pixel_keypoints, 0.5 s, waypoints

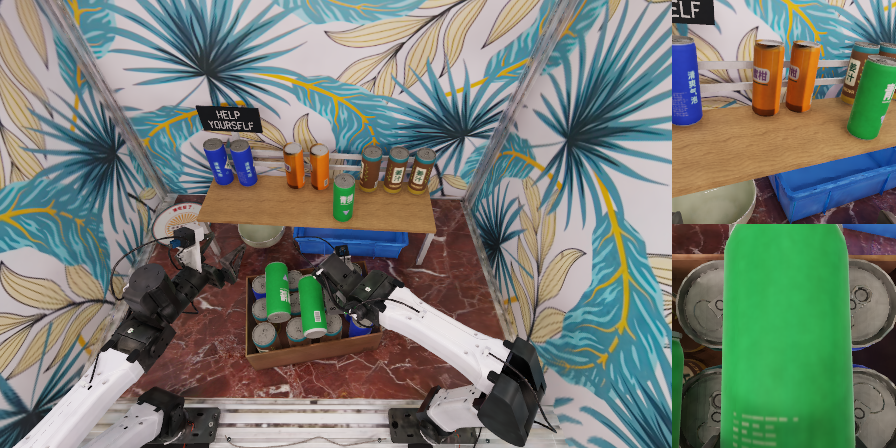R 19 173 777, -11 14 98, 98 -14 13, 56. L -248 43 708, 43 -67 61, 90 29 -33, 87. Camera 896, 2 -63 -78

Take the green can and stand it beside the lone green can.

R526586415496570420522563429 L383560514444533463424514521
